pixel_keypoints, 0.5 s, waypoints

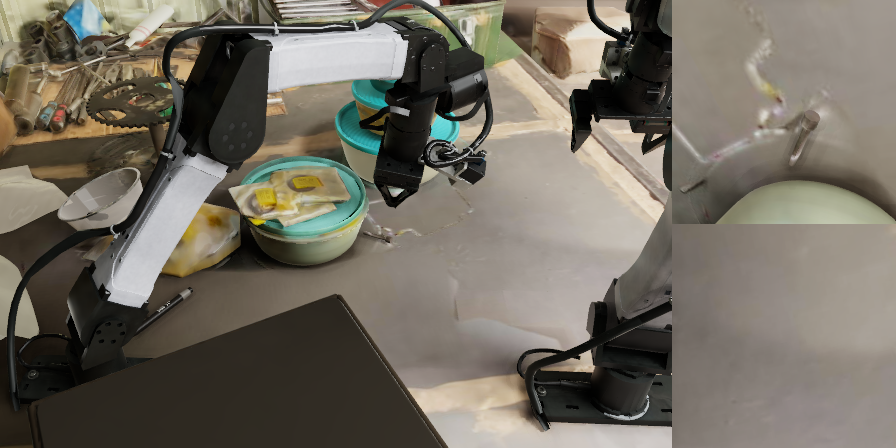R 375 -109 896, 2 55 84, 100 3 -4, 91. L 88 -53 972, -6 60 80, -21 77 -60, 44. Camera 643, 0 -81 -59

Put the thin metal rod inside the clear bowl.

R805286500730380500816383500 L574439588545540567551495574
